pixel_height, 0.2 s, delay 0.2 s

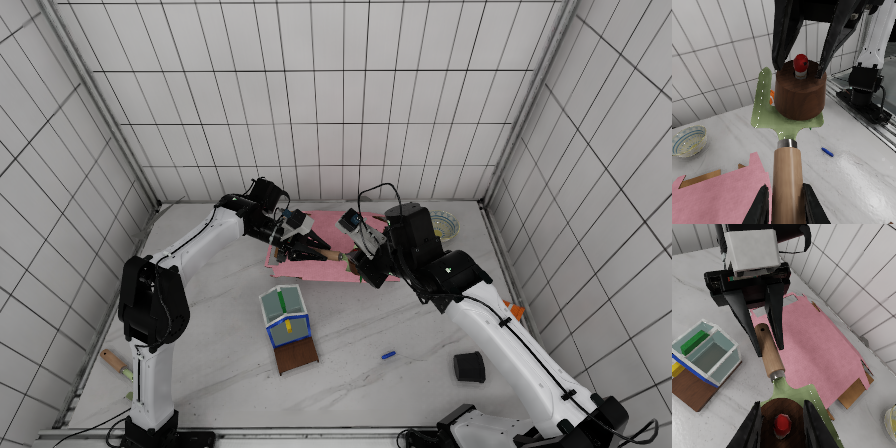R 35 581 430, -55 58 59, 60 -21 77, 28. L -39 649 479, 93 25 -26, -30 12 -95, 23. Camera 898, -1 75 66, 100 1 0

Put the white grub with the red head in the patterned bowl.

R356251317500500500492 L322252249500500500477
